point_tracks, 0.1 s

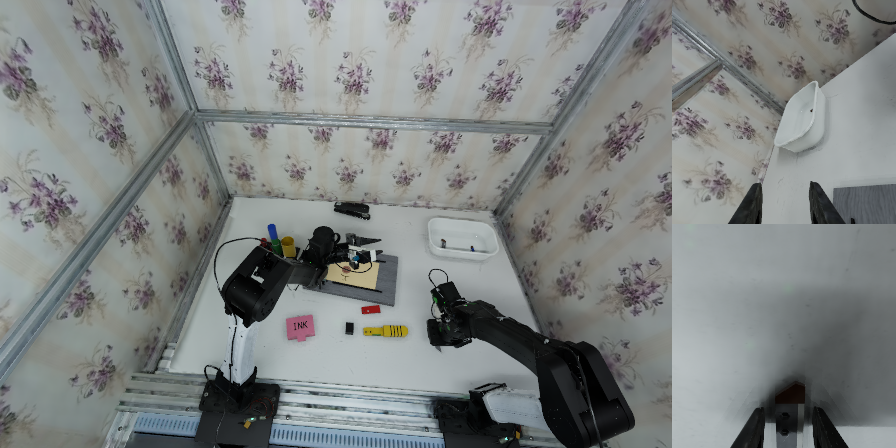R 305 342 865, -1 54 84, 100 0 0, 30. L 126 69 880, 97 -14 18, 12 99 10, 32. Camera 889, 1 -65 -76
0: (451.3, 328.5, 0.764)
1: (429.3, 337.9, 0.865)
2: (446.0, 337.9, 0.865)
10: (339.2, 253.0, 0.858)
11: (378.4, 255.1, 0.883)
12: (376.5, 238.4, 0.877)

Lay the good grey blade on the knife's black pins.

0: (450.5, 327.9, 0.770)
1: (429.2, 335.9, 0.873)
2: (444.0, 335.8, 0.874)
10: (339.3, 253.0, 0.858)
11: (378.4, 255.1, 0.882)
12: (376.5, 238.3, 0.877)
